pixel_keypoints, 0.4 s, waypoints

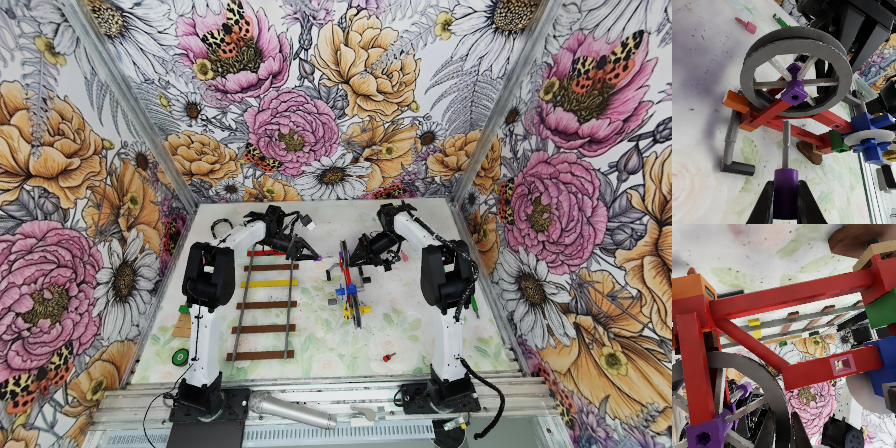R 50 124 872, -78 56 29, 15 61 -78, 10. L -70 105 902, 89 41 19, 11 21 -97, 15. Camera 885, 0 -63 -77

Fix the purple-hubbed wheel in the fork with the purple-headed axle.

R546527500515555496516561505 L446527496480549504480546487
